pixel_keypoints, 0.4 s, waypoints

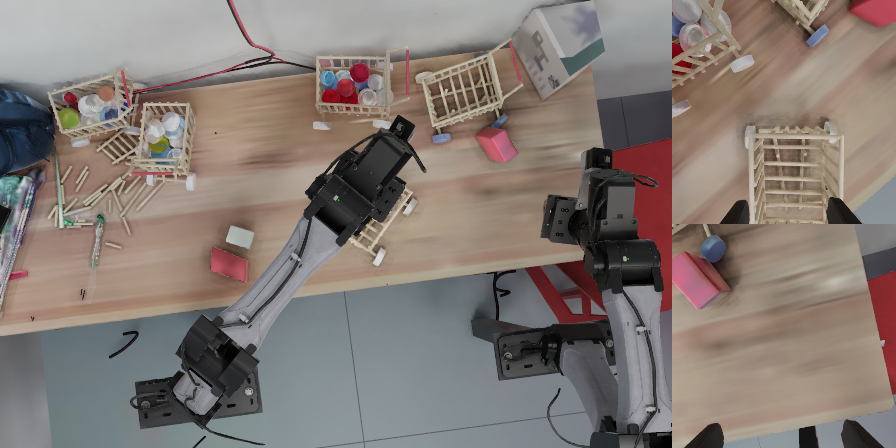R 367 -25 1325, -3 -30 95, 99 11 7, 69. L 61 -70 1306, 24 -19 95, 83 55 -9, 46. Camera 1474, 1 -7 -100

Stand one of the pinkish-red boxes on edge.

R714449522679392517719448524 L523450498556448499524416498
